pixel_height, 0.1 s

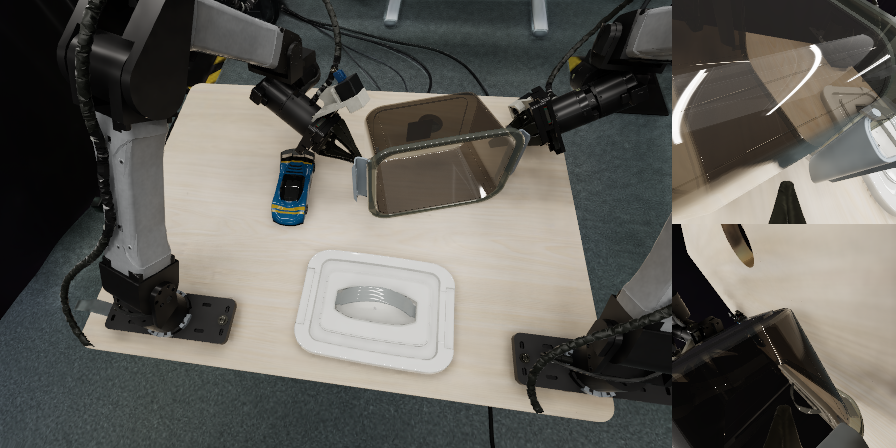R 249 488 399, -86 51 -8, 48 74 -47, 0. L 4 480 371, 76 41 -51, -41 -30 -86, 0. Camera 556, -6 89 45, 100 6 0

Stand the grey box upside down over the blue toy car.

R494138076504501499500 L359157076497498498500
